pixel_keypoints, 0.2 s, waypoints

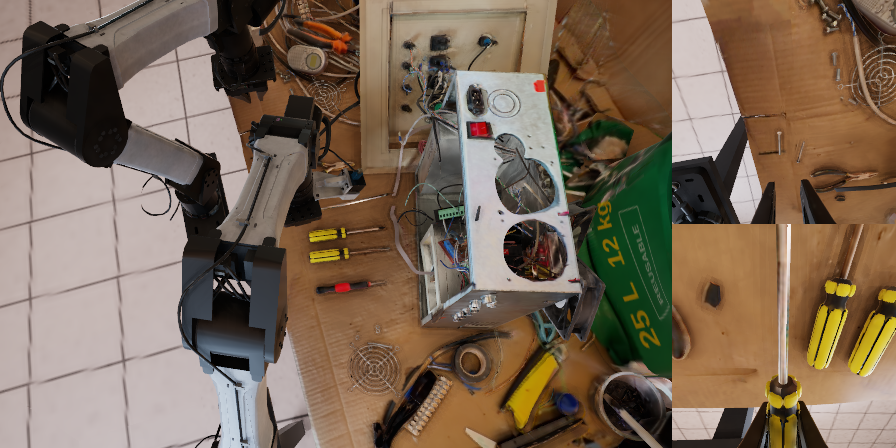R -67 -18 818, -3 37 93, 26 90 -35, 20. L -150 -235 837, 4 29 96, 99 -16 1, 20. Camera 817, 0 -35 -94

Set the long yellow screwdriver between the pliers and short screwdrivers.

R465435528468472521469486529 L403246500431306500407311500
